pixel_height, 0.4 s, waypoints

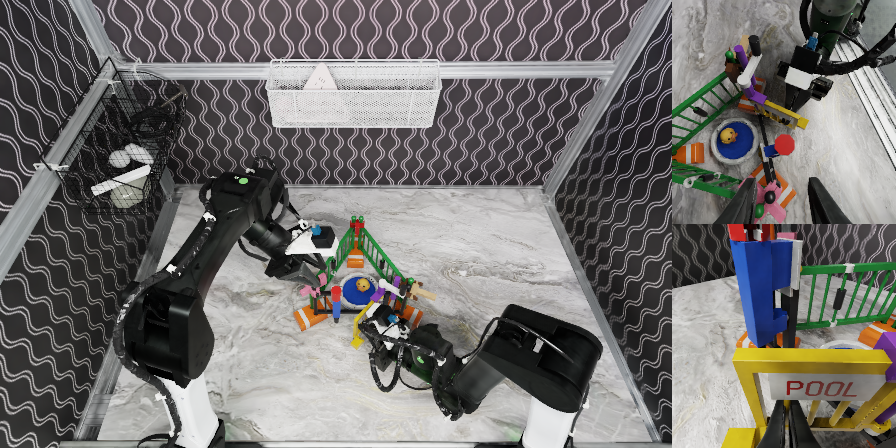R 53 818 379, -73 26 63, 65 0 76, 4. L -41 662 415, 68 71 -20, -27 -1 -96, 39. Camera 891, -1 78 63, 100 1 0

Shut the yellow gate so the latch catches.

R365328073500491500497 L317274230500500500501
